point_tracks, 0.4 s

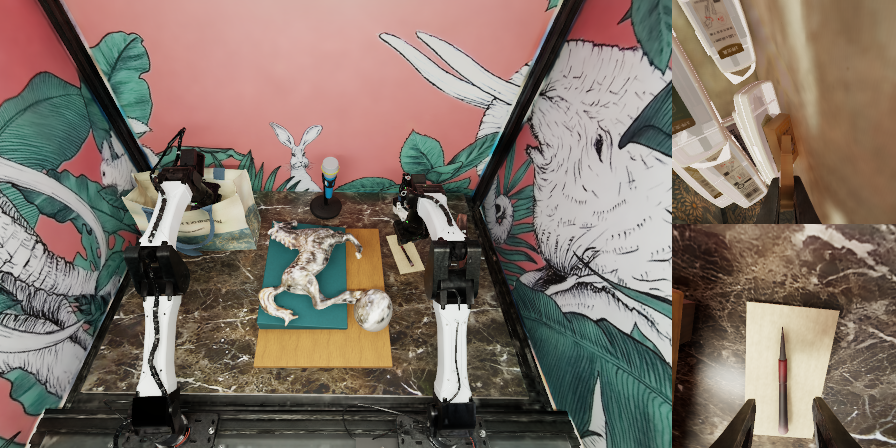R 220 53 1054, -5 52 85, 95 -23 20, 40. L -377 -53 1065, 6 25 97, 16 -96 24, 9. Camera 900, 1 -64 -77
0: (416.0, 220.5, 0.952)
1: (397.4, 243.1, 1.048)
2: (414.9, 238.6, 1.060)
10: (199.6, 194.6, 0.949)
11: (217.9, 203.1, 1.068)
12: (215.7, 211.6, 1.061)

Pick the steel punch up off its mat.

0: (414.4, 225.3, 0.970)
1: (397.4, 246.7, 1.067)
2: (412.3, 242.9, 1.078)
10: (198.7, 193.6, 0.944)
11: (218.0, 199.6, 1.065)
12: (214.8, 212.4, 1.056)
